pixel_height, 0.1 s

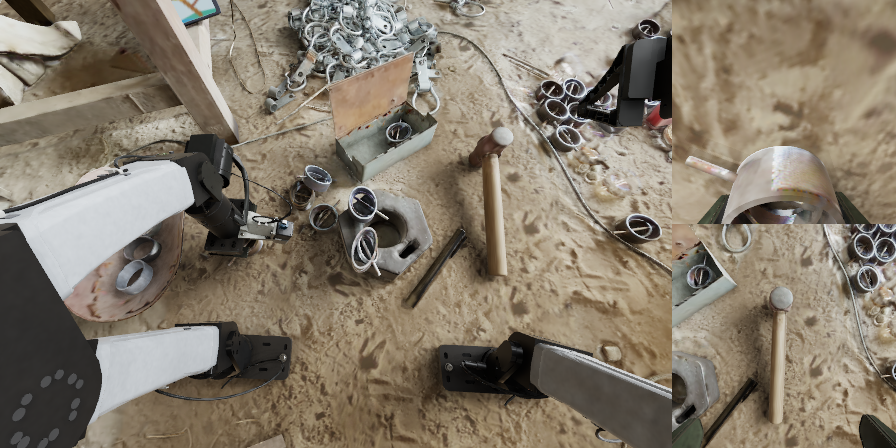R 309 235 228, 2 87 49, 100 -1 -2, 92. L -212 526 187, -1 100 0, -7 0 -100, 59. Camera 542, -4 92 39, 100 4 0

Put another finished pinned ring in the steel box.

R635106307500500500501 L245239022500500499459
